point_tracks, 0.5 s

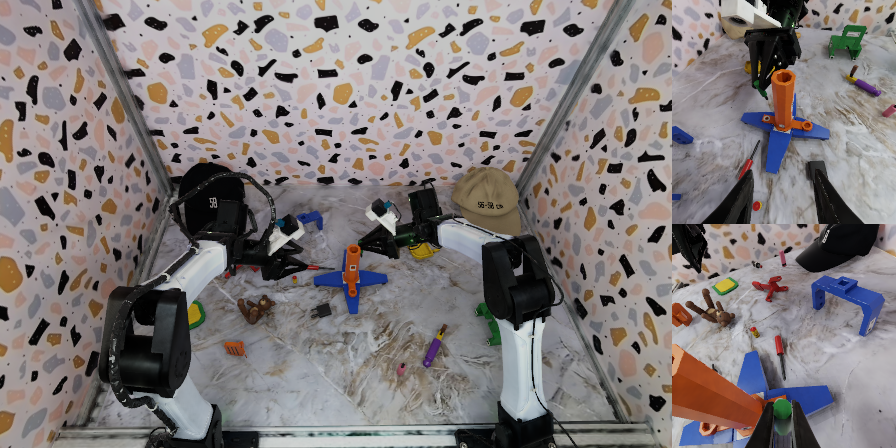R 72 53 963, -92 22 32, 13 -59 80, 11. L -84 79 855, 83 15 53, 28 71 -64, 44. Camera 867, 3 -65 -76
0: (408.7, 234.4, 0.925)
1: (363.2, 247.8, 0.951)
2: (364.0, 240.4, 0.975)
10: (250.7, 252.3, 0.791)
11: (303.1, 268.8, 0.835)
12: (297.1, 247.7, 0.876)

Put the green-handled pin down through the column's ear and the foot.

0: (403.0, 240.2, 0.938)
1: (357.3, 251.6, 0.950)
2: (356.7, 245.6, 0.963)
10: (250.7, 252.2, 0.791)
11: (303.2, 268.7, 0.835)
12: (297.1, 247.6, 0.876)
